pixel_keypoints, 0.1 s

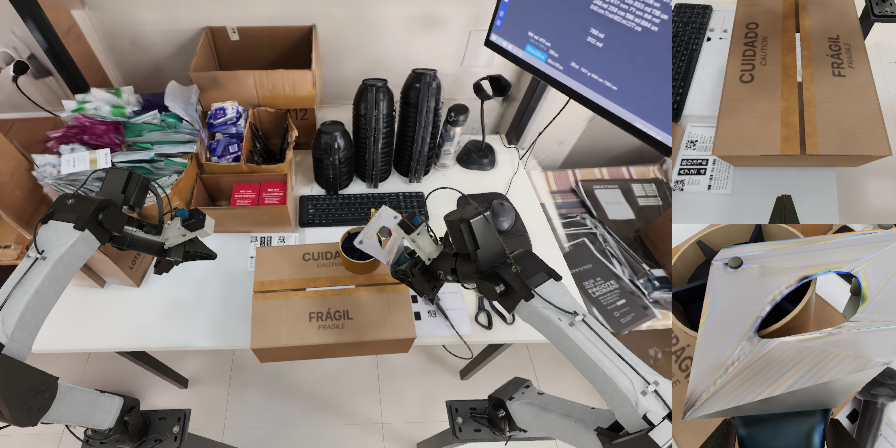R 134 83 761, -59 7 80, 63 -58 52, 51. L -244 62 745, 77 32 56, 7 82 -57, 0. Camera 911, -1 -55 -83

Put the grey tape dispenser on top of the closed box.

R602568510552569531562554501 L311520500375554500376541500
